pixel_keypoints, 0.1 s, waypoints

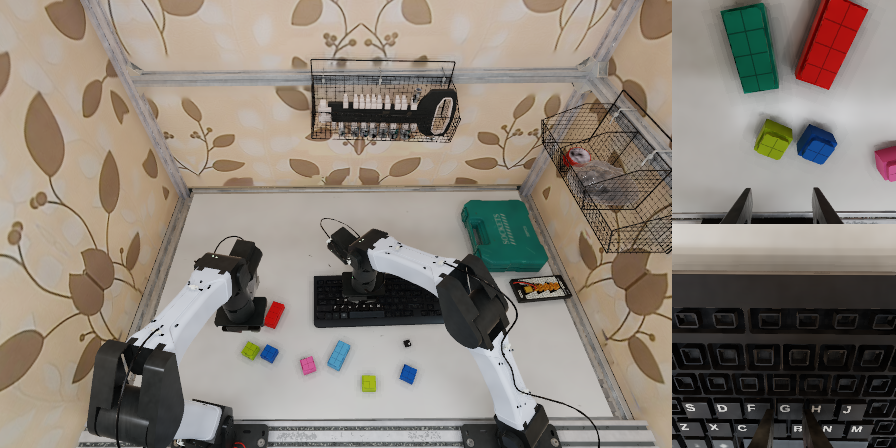R 66 197 964, 0 60 80, 100 -2 2, 17. L -201 240 839, 1 64 77, 100 0 -1, 36. Camera 905, -1 -63 -78

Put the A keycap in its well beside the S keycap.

R529574489520607490531607490 L402617500427655500400655500
